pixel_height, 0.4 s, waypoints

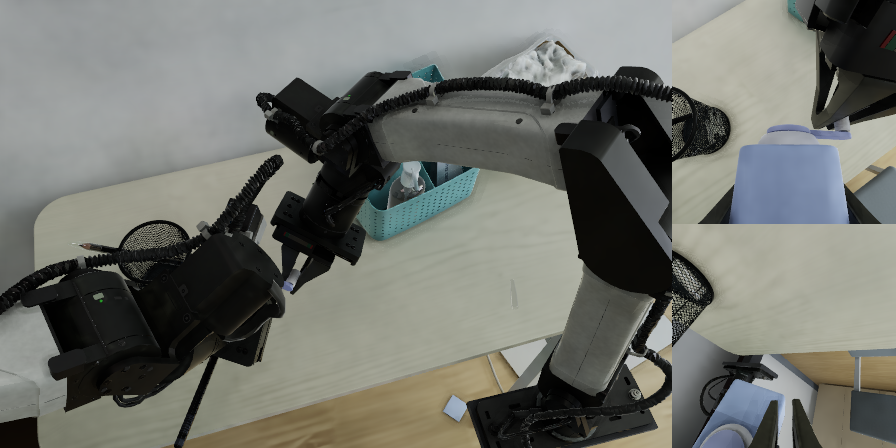R -49 623 314, -43 81 -40, 89 30 -34, 10. L -100 591 271, 17 81 56, 95 1 -31, 57. Camera 739, 1 85 53, 100 -1 0

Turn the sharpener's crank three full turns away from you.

R291250172496499495499 L240303148500499500458
